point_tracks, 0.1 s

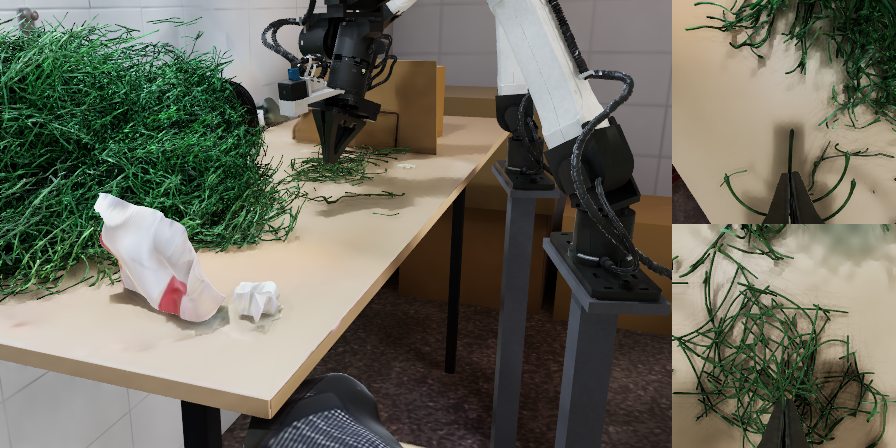R -5 -153 1279, -31 94 16, -39 -28 87, 2. L -8 -102 1012, -22 97 7, -69 -20 70, 3. Camera 337, 0 -96 -29
0: (353.7, 80.7, 1.259)
1: (335.8, 143.8, 1.269)
2: (331.2, 141.7, 1.289)
10: (348.4, 75.7, 1.003)
11: (325.5, 154.5, 1.020)
12: (336.0, 156.6, 1.004)

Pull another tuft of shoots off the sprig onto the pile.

0: (353.9, 87.6, 1.265)
1: (337.6, 150.7, 1.274)
2: (333.3, 149.0, 1.291)
10: (348.4, 75.7, 1.004)
11: (326.2, 154.7, 1.019)
12: (335.4, 156.5, 1.005)
